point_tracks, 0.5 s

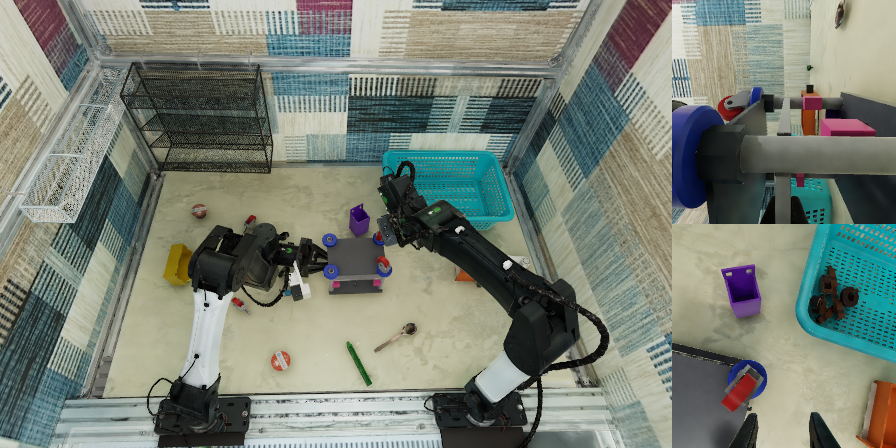R 142 3 955, -4 -1 100, 95 -31 4, 31. L -6 98 1029, 99 15 -9, 0 55 84, 6. Camera 982, 1 -57 -82
0: (407.0, 226.2, 0.835)
1: (385.7, 228.6, 0.954)
2: (406.1, 221.9, 0.956)
10: (287.8, 255.4, 1.040)
11: (333.6, 264.8, 1.039)
12: (333.5, 260.2, 1.018)

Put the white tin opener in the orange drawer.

0: (443.7, 223.4, 0.851)
1: (415.9, 236.3, 0.964)
2: (431.8, 224.4, 0.973)
10: (287.8, 255.4, 1.040)
11: (333.6, 264.3, 1.037)
12: (333.6, 260.7, 1.020)
